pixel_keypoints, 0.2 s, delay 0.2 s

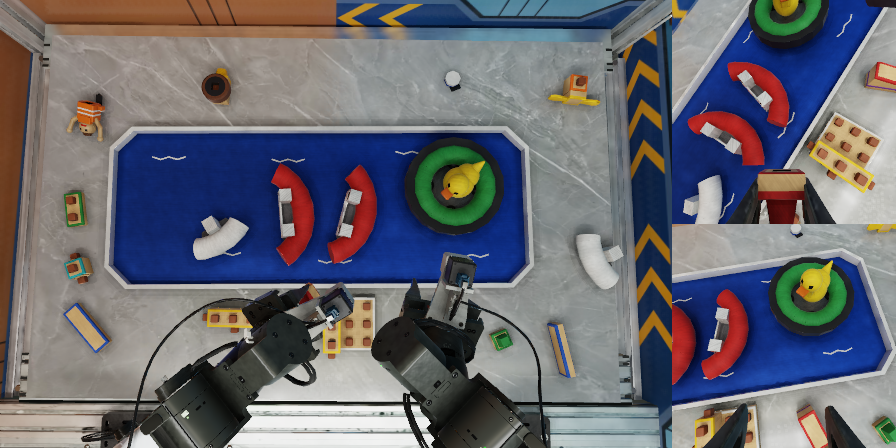R 140 96 650, 11 -54 83, 98 18 -1, 53. L -40 111 660, 40 -37 83, 54 83 11, 30. Camera 860, 1 -10 -100

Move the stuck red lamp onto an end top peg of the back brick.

R616706482577603490630615490 L458716567478636563479621556
